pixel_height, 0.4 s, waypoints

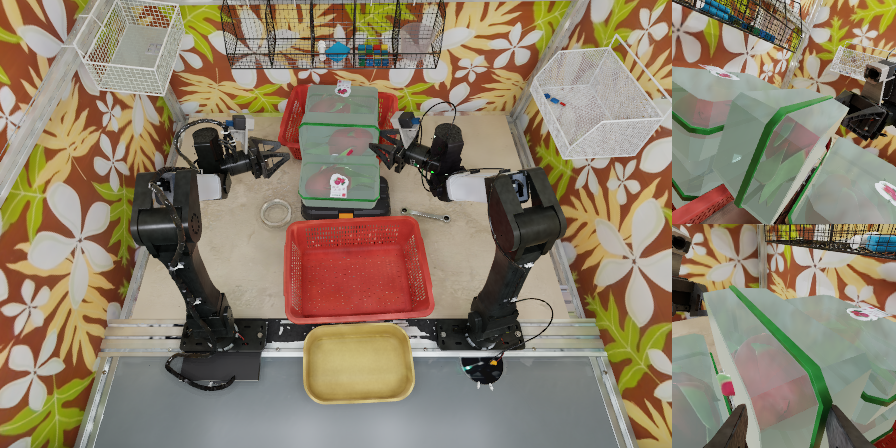R 101 691 636, -84 9 54, 54 -2 84, 48. L -153 713 621, 90 10 42, 43 -35 -83, 71. Camera 887, -1 87 49, 100 1 0

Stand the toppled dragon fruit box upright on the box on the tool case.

R378141193499500500496 L283136198538508515501
